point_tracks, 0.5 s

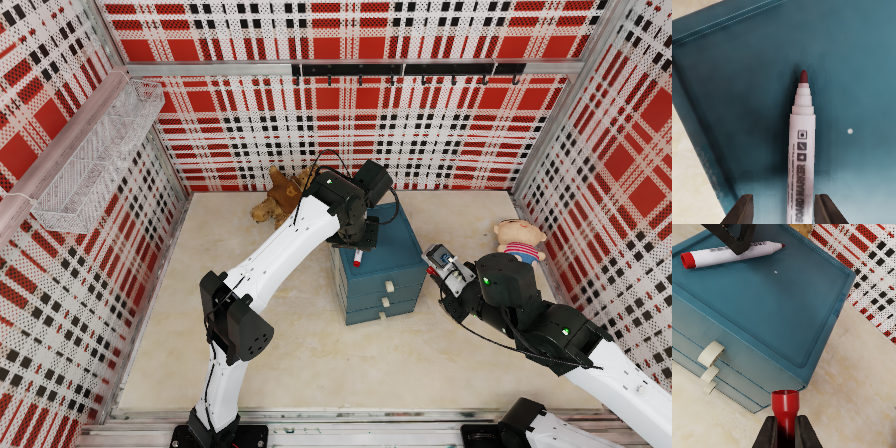R 202 103 699, -38 -23 89, 71 -70 12, 11. L 44 40 789, 14 33 93, 98 11 -18, 35. Camera 881, -1 -64 -77
0: (484.1, 302.0, 0.591)
1: (432.8, 281.6, 0.697)
2: (443.4, 270.3, 0.701)
10: (350.4, 224.1, 0.677)
11: (368.2, 243.2, 0.784)
12: (343.7, 240.3, 0.794)

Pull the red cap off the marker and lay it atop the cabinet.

0: (454.7, 273.4, 0.617)
1: (417.2, 260.7, 0.731)
2: (425.1, 255.9, 0.734)
10: (315.2, 237.1, 0.619)
11: (345.7, 246.6, 0.727)
12: (320.0, 239.8, 0.742)
